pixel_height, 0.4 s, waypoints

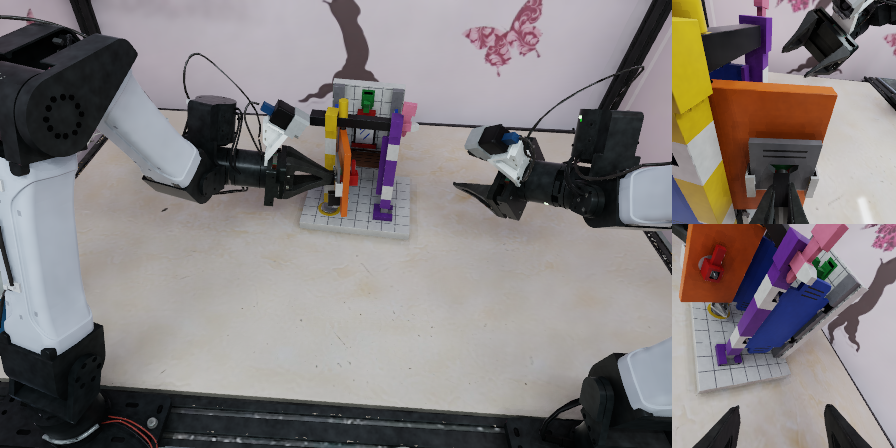R 216 388 532, -68 32 66, 43 -55 72, 56. L -8 415 544, 99 14 5, 6 -7 -100, 10. Camera 543, 2 69 72, 100 -3 0

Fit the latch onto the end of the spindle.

R518164192454507543501 L324177128500500500490
